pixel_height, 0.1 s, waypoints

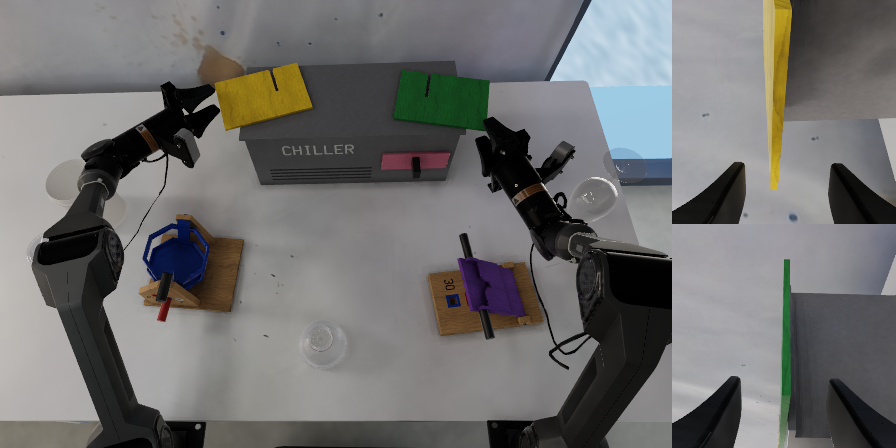R 248 684 514, -36 -1 93, -1 100 0, 46. L -277 690 613, 71 11 69, -9 99 -6, 46. Camera 852, -4 90 44, 100 4 0

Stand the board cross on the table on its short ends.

R488134169500501500499 L215100172501504498499
